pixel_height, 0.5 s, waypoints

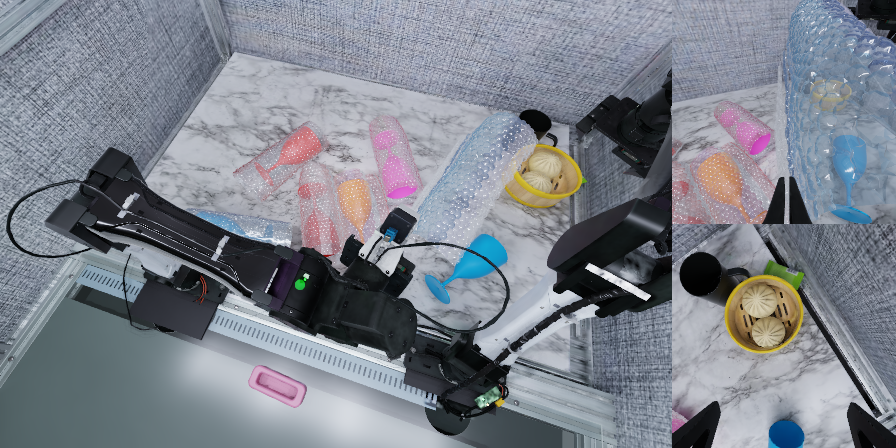R 495 455 368, 27 92 28, 63 5 -78, 92. L 101 449 202, 58 25 78, 80 3 -60, 1. Camera 710, 0 90 44, 100 0 0

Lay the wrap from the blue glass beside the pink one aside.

R576177228489503514501 L370198302499501499499
